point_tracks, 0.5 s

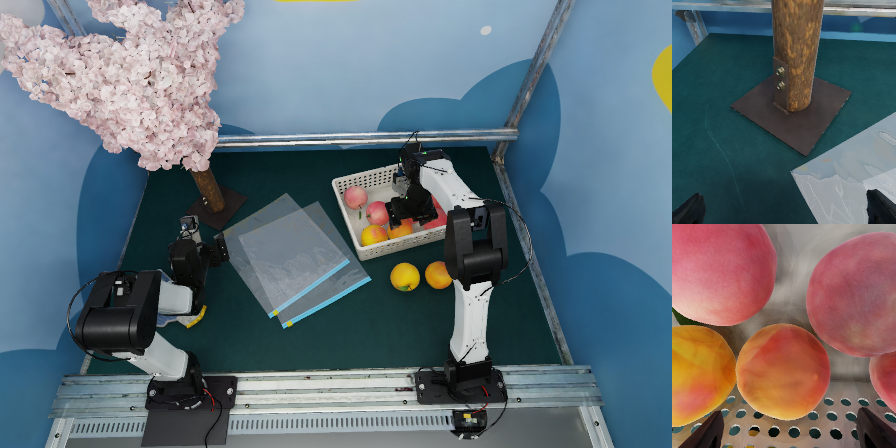R 189 -1 1059, -8 53 84, 97 -16 19, 77. L -357 41 1056, -13 -54 83, 99 -12 8, 91. Camera 966, -2 -56 -83
0: (417.1, 197.3, 0.958)
1: (389.0, 226.6, 1.050)
2: (422.6, 220.7, 1.069)
10: (195.9, 267.1, 0.956)
11: (224.1, 236.5, 1.061)
12: (182.0, 241.7, 1.052)

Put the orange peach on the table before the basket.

0: (412.7, 207.6, 0.997)
1: (385.7, 234.3, 1.090)
2: (418.2, 228.3, 1.109)
10: (195.9, 267.0, 0.956)
11: (224.1, 236.4, 1.061)
12: (182.0, 241.6, 1.052)
